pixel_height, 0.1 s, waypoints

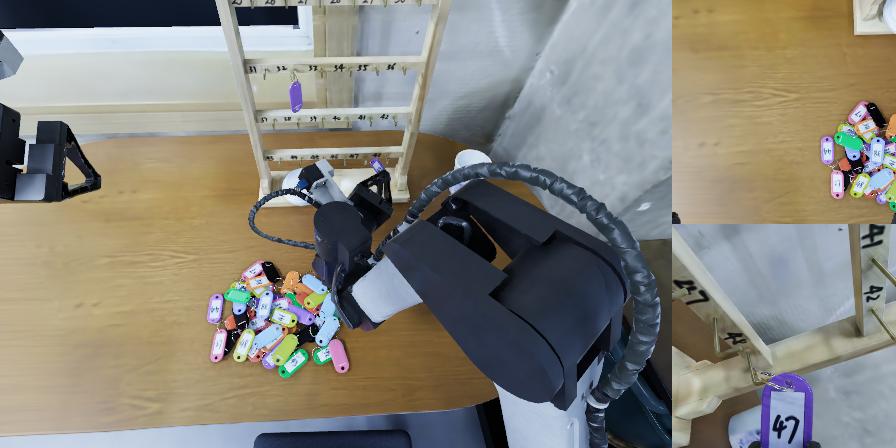R 80 425 379, 44 0 90, 32 -93 -15, 21. L -274 238 209, 0 89 46, 100 0 2, 93. Camera 548, 1 83 56, 100 -1 0

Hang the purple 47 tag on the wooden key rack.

R380177123499499500495 L037181310500500500501
